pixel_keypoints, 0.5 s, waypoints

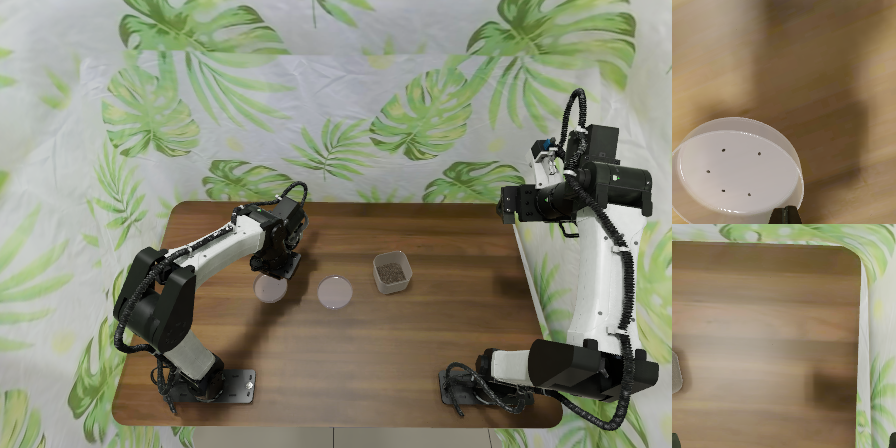R 373 -31 737, -1 7 100, 100 -2 1, 94. L -135 125 932, 4 51 86, 92 31 -23, 1. Camera 919, -2 -54 -84

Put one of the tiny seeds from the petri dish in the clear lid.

L496562509501596505496594503
